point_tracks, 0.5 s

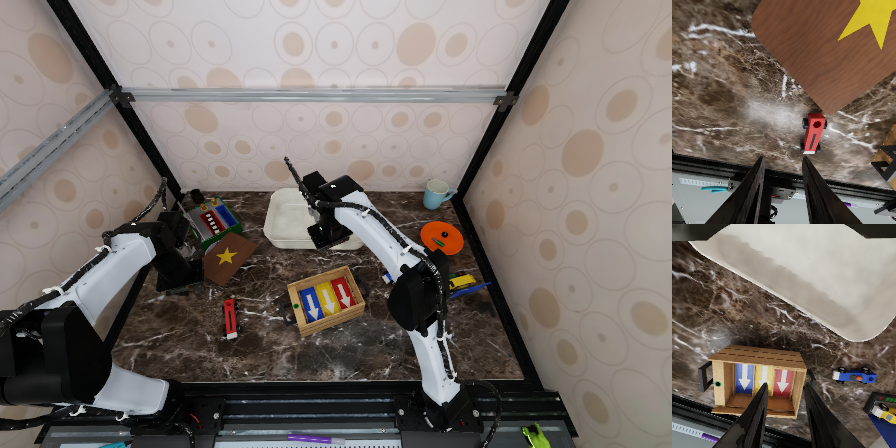R -21 58 756, -7 48 87, 88 -39 29, 38. L -380 178 724, -1 63 77, 96 -22 19, 38. Camera 795, 1 -64 -77
0: (331.2, 224.1, 0.652)
1: (319.4, 248.9, 0.748)
2: (337.8, 240.4, 0.765)
10: (173.8, 267.4, 0.631)
11: (205.6, 287.3, 0.729)
12: (182.9, 293.1, 0.718)

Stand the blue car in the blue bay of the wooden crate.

0: (351.2, 222.9, 0.664)
1: (337.5, 246.9, 0.762)
2: (357.8, 246.0, 0.766)
10: (173.8, 267.4, 0.631)
11: (205.8, 287.3, 0.729)
12: (182.8, 293.2, 0.718)
